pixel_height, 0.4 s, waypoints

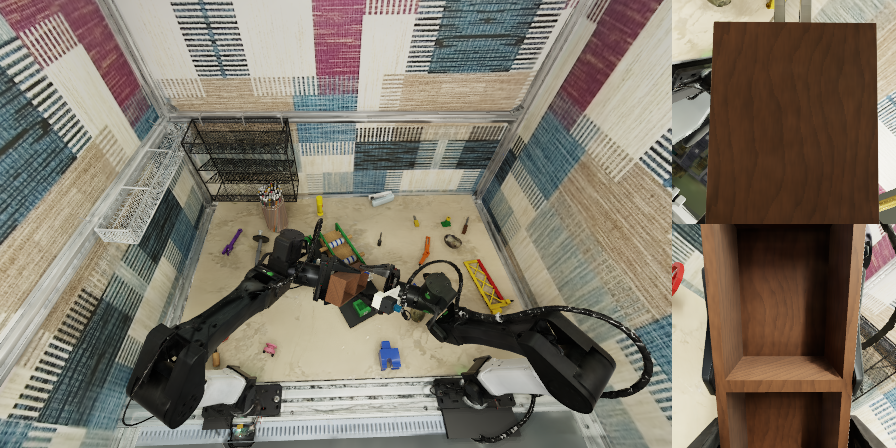R 64 668 345, -95 -4 30, 24 -73 64, 72. L 37 643 324, 97 20 -12, 23 -72 65, 64. Camera 889, 0 78 63, 100 0 0

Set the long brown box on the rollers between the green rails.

R361281220500500500452 L352284246500500500459
